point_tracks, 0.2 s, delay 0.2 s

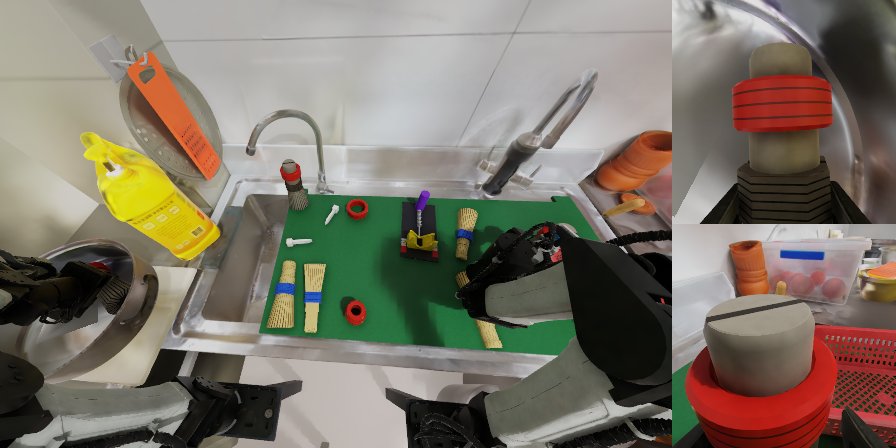R 468 56 494, 93 -27 25, 37 77 -51, 71. L -546 141 507, -27 10 96, 48 -85 23, 49. Camera 556, -3 -56 -83
0: (503.4, 265.7, 0.464)
1: (525.7, 232.7, 0.518)
2: (560.2, 266.3, 0.471)
10: (50.8, 295.3, 0.392)
11: (112.0, 271.2, 0.515)
12: (90.5, 298.3, 0.499)

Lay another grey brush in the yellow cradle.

0: (501.7, 265.7, 0.468)
1: (522.2, 232.6, 0.525)
2: (557.2, 265.6, 0.477)
10: (60.1, 294.8, 0.406)
11: (112.0, 281.1, 0.524)
12: (103.9, 291.0, 0.518)
